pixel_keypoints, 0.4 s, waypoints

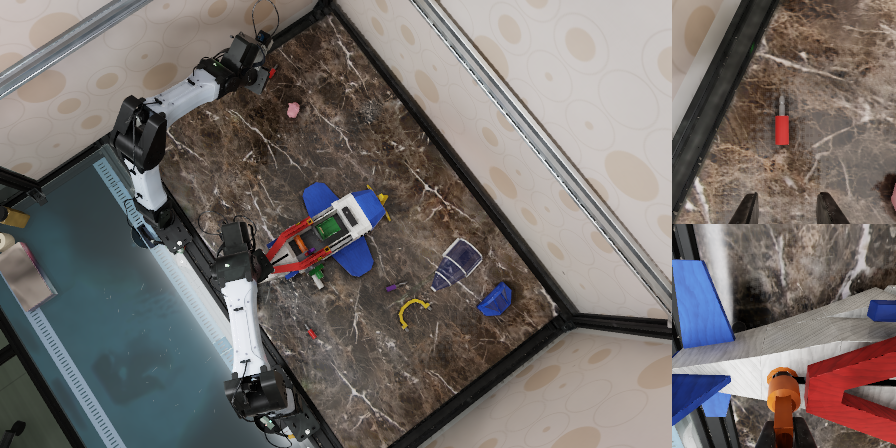R -202 123 1196, -1 16 99, 84 -54 10, 10. L -210 -419 1334, 24 -31 92, 86 51 -5, 32. Camera 1346, 0 -15 -99

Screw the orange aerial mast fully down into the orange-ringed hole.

R411566502416569503424574500 L407277500432282500418270500
